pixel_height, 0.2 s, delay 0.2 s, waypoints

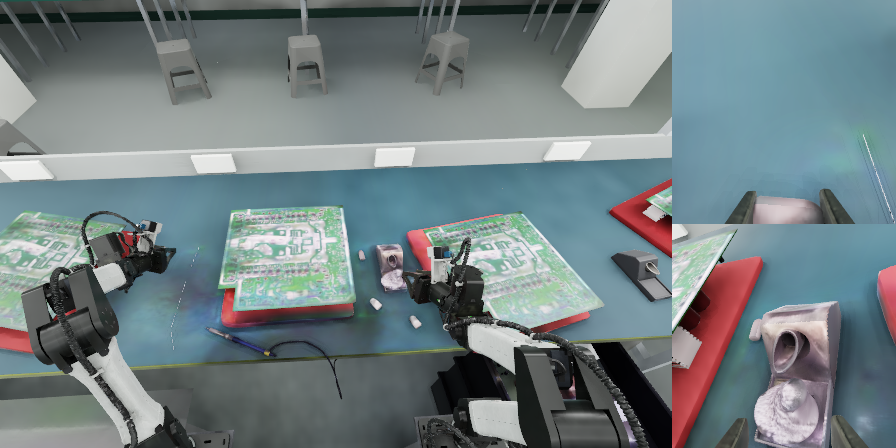R 209 734 432, -45 43 78, 88 36 30, 43. L -517 783 546, 19 58 79, 97 -1 -22, 34. Camera 830, 0 77 64, 100 0 0

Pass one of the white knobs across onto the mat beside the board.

R412275096500500500501 L166250046501497501466
